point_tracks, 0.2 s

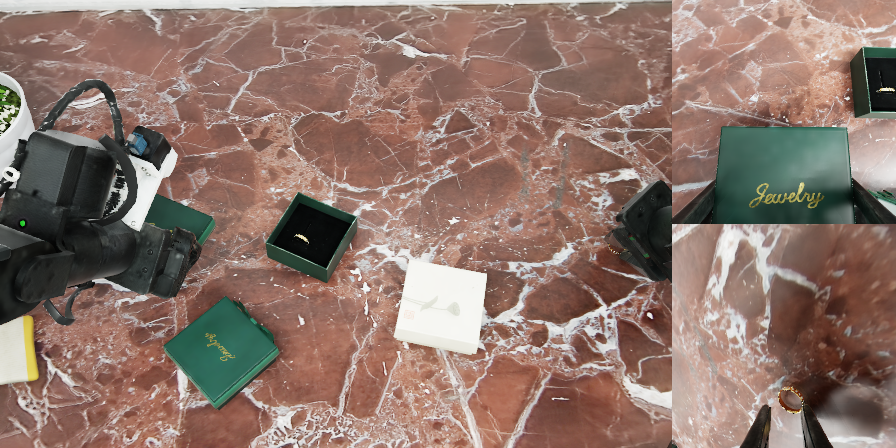R 329 24 830, -21 14 97, 64 77 2, 23. L -191 16 768, 27 -5 96, 91 34 -23, 84. Camera 727, 0 -55 -83
0: (693.4, 230.7, 0.714)
1: (610.0, 230.3, 0.830)
2: (633.6, 259.4, 0.831)
10: (90.2, 248.4, 0.653)
11: (199.6, 255.9, 0.756)
12: (116.3, 221.7, 0.780)

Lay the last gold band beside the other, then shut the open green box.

0: (685.2, 210.2, 0.689)
1: (596.7, 216.8, 0.803)
2: (625.1, 242.6, 0.806)
10: (90.2, 248.2, 0.653)
11: (198.8, 255.4, 0.756)
12: (117.1, 221.8, 0.780)
